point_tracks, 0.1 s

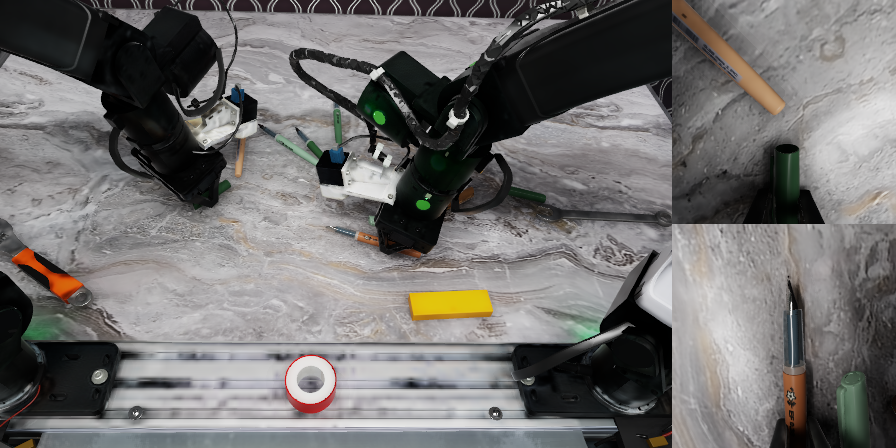R 66 21 600, -27 54 80, 34 -72 61, 10. L -170 -39 642, 15 46 87, 74 53 -41, 15. Camera 489, 3 -64 -77
0: (431.6, 180.7, 0.505)
1: (386.5, 250.8, 0.591)
2: (393.5, 232.2, 0.610)
10: (162.9, 136.5, 0.537)
11: (213.5, 200.5, 0.635)
12: (196.3, 186.9, 0.649)

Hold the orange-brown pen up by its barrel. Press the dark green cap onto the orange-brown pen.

0: (439.2, 173.7, 0.493)
1: (394.1, 242.8, 0.583)
2: (398.8, 230.5, 0.595)
10: (155.8, 132.5, 0.526)
11: (203.5, 197.0, 0.626)
12: (193.6, 189.1, 0.634)
